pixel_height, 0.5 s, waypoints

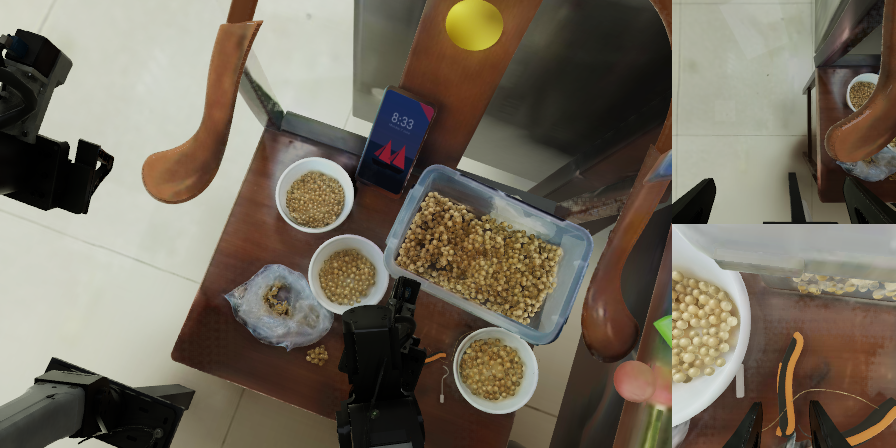R 73 838 50, 17 87 46, 95 -1 -32, 34. L -281 564 221, 16 87 46, 94 0 -34, 92. Camera 871, 0 97 24, 100 0 0

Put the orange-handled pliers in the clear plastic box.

R387336013497498502500
